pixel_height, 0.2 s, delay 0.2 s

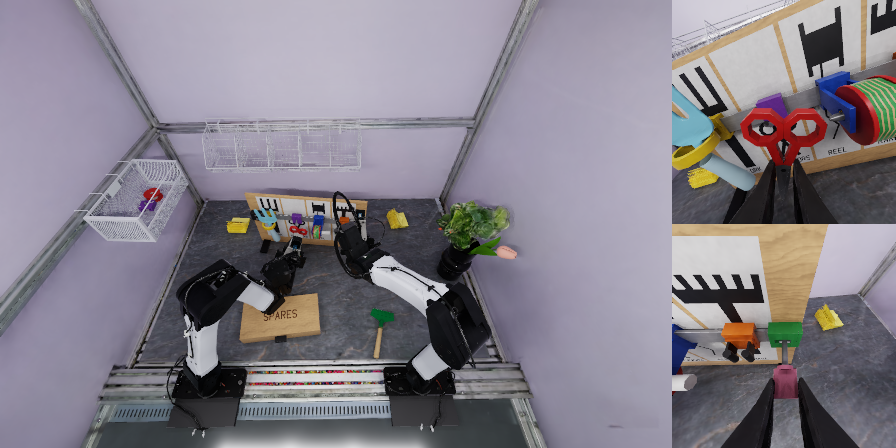R 69 707 523, 10 54 84, 99 0 -12, 23. L -151 747 541, 11 0 99, 94 33 -10, 17. Camera 886, -1 77 63, 100 1 0

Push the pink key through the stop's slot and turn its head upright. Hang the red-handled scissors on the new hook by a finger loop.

R358235178500499500493 L295239139500500500493
